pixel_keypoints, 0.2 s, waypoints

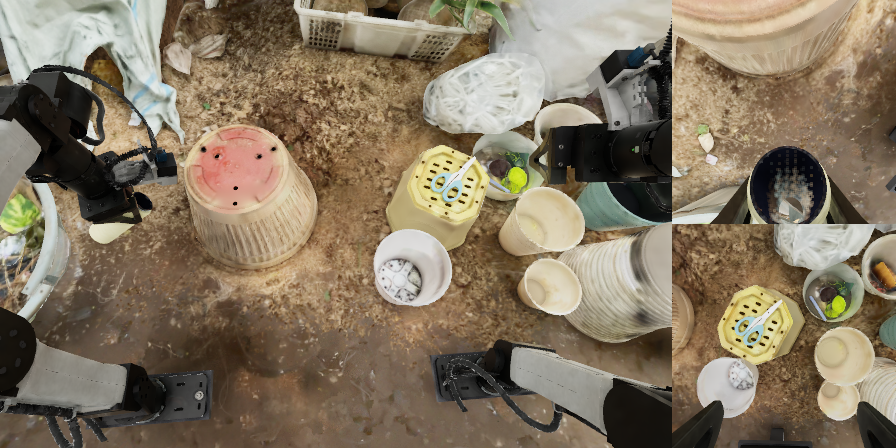R 323 -90 480, -7 -11 99, 100 -4 6, 94. L -355 -29 605, 4 38 93, 41 84 -36, 44. Camera 801, 4 -37 -93

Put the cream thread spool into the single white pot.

R817389500 L261434451316489475315474449
